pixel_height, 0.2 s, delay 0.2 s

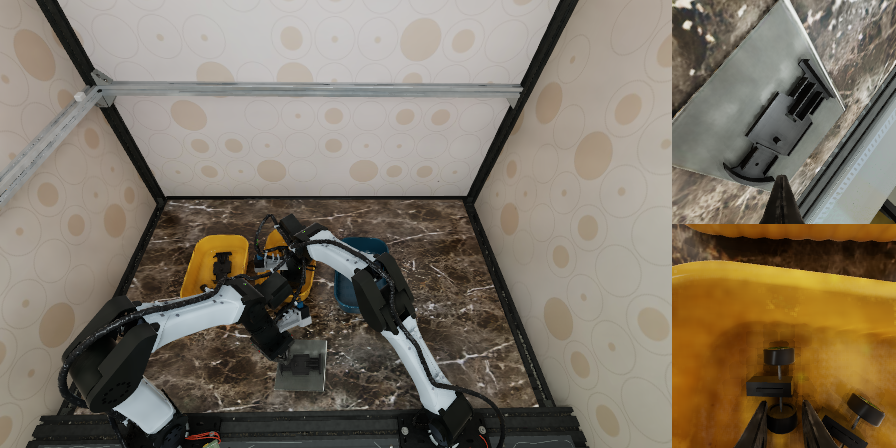R -141 846 497, -44 90 -2, -6 -1 100, 25. L -108 821 263, 39 87 -30, 63 -49 -60, 0. Camera 866, 1 76 65, 100 -2 0

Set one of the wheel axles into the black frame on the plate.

R284281020500500500488 L286360045499500501500
